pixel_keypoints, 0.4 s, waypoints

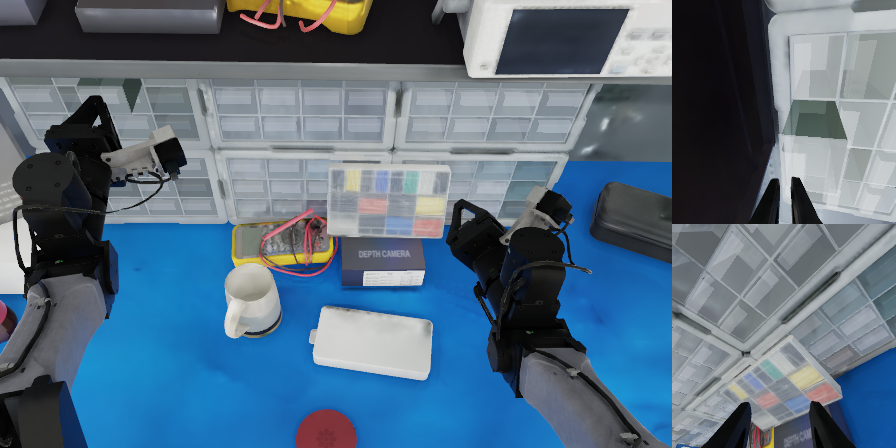R 193 -12 796, -13 -64 76, 69 49 53, 44. L -303 -148 715, -6 -88 48, -5 48 87, 10. Camera 820, 1 -63 -78

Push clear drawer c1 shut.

R665578501621469498649505502 L259404543273305538268284545
